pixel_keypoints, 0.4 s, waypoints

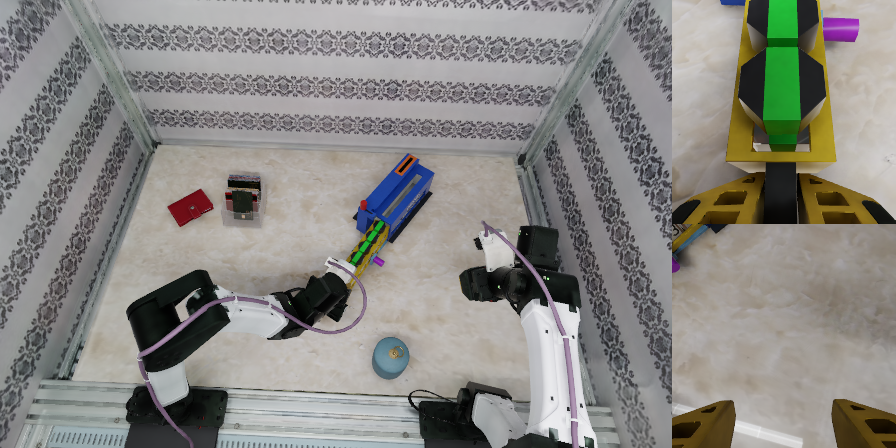R 296 113 844, -12 5 99, 97 -19 13, 46. L 9 152 991, 41 -18 89, 83 47 -29, 12. Camera 954, 1 -53 -85

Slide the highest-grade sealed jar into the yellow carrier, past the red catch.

R675590500627587500659577500 L481612505507592506500585502
